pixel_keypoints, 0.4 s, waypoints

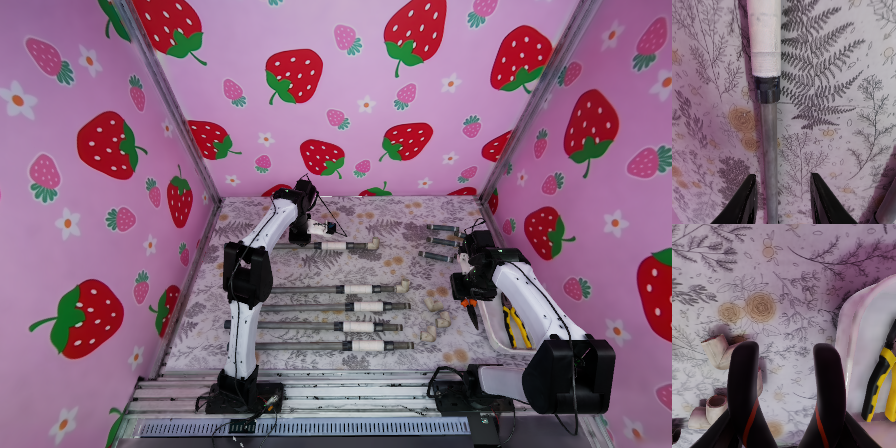R 378 203 834, 11 49 86, 99 -4 -10, 58. L -116 52 987, 0 49 87, 0 87 -49, 38. Camera 894, -2 -64 -77

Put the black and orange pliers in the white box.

R678580516653601511666601518 L463497500466532502467513497
